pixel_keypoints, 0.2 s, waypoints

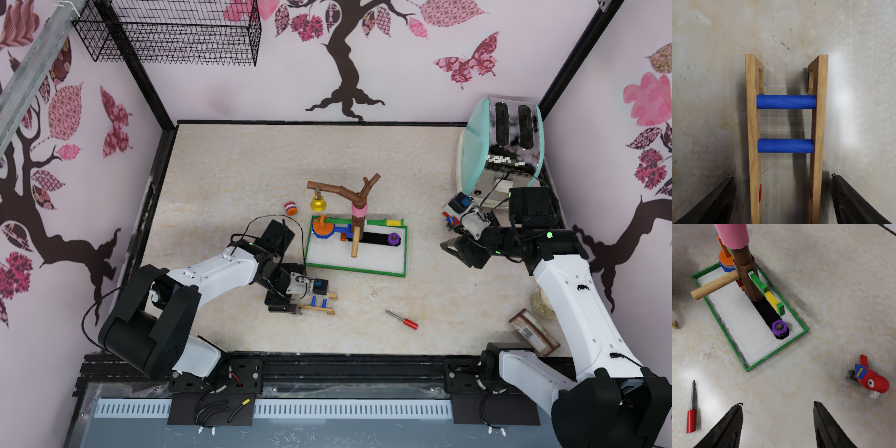R 253 31 830, -52 -1 86, 65 -66 38, 51. L -87 179 930, 43 51 75, -18 86 -48, 69. Camera 918, 0 -49 -87

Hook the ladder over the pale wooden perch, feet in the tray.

R665526500606540499625504502 L438581500462623511467596490
